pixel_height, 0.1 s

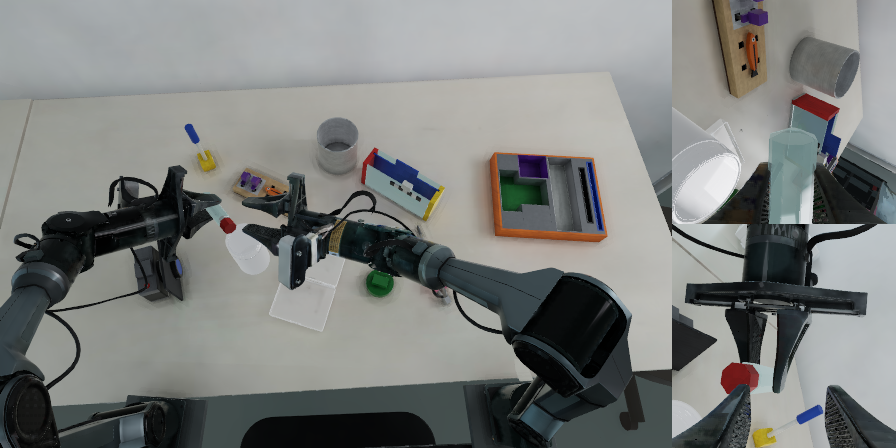R -133 623 276, -94 14 30, 9 -77 63, 41. L -216 673 317, 62 60 51, 31 -78 55, 22. Camera 860, -1 92 39, 100 1 0

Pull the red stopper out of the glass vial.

R252216237500500500501 L213199196497491490478
